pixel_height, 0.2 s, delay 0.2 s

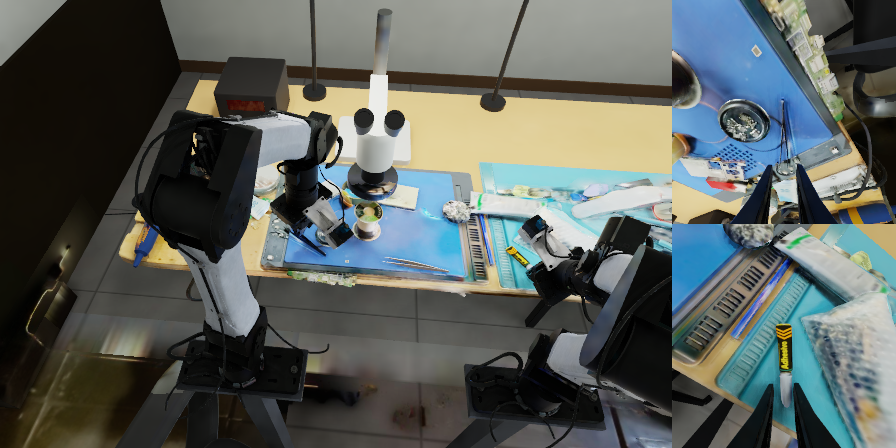R 388 709 433, -12 80 59, 87 -20 46, 22. L -65 674 515, -5 100 4, -69 0 -72, 26. Camera 722, 0 79 61, 100 0 0

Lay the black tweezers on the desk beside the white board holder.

R496259056503444521506 L304237014501500500499
